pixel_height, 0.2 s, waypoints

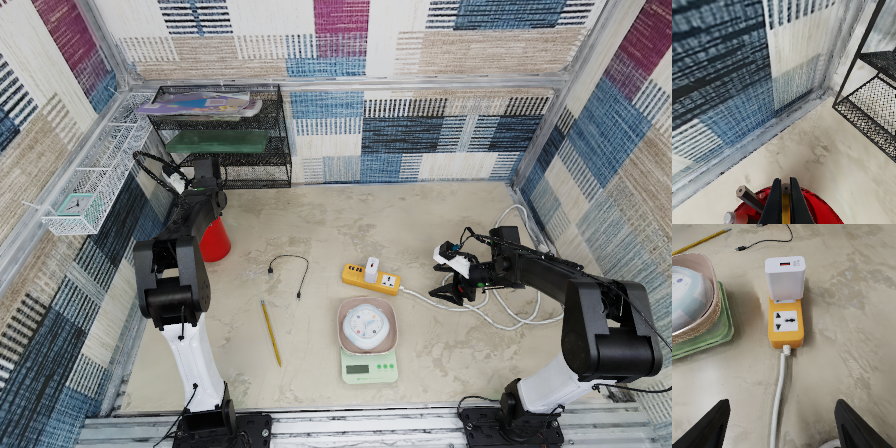R 245 778 458, -76 60 23, 32 4 95, 75. L -412 698 655, -67 57 48, 58 0 81, 5. Camera 875, -1 77 64, 100 1 0

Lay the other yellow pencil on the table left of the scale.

R437280097500500500501 L183193228513499519495
